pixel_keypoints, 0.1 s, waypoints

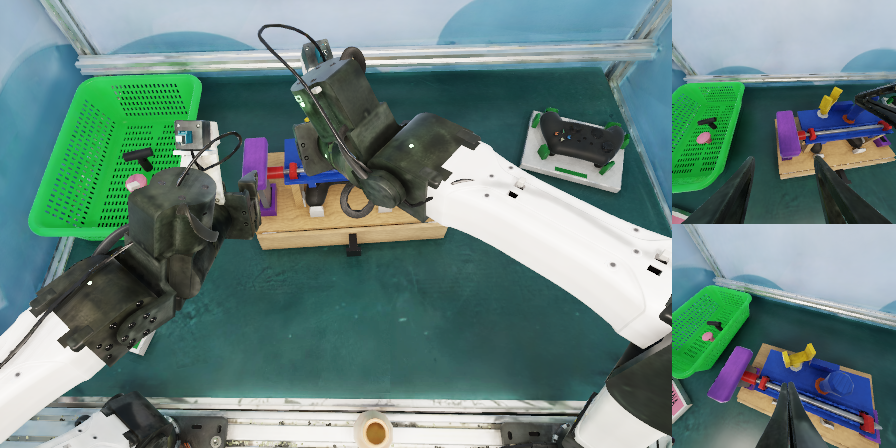R -20 -135 582, -29 -39 87, 93 -32 17, 0. L -142 -62 557, 9 -60 79, 100 4 -9, 59. Camera 708, -5 -47 -88

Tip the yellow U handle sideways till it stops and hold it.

R511361530485347535499342533 L348531483420459490361445494
